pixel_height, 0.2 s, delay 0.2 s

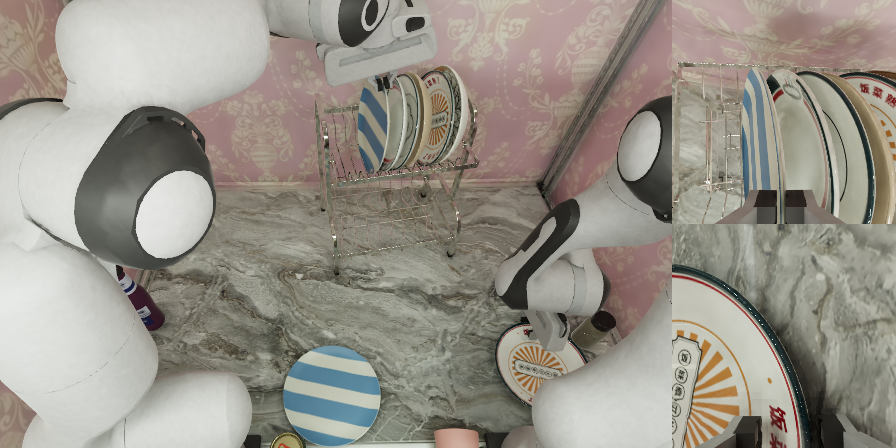R 436 850 402, 0 97 -26, 0 26 97, 30. L 86 406 686, 20 96 17, 97 -22 12, 5. Camera 871, -1 77 64, 100 1 0

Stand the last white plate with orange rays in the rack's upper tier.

R527317046500500500470 L383073491499499501515
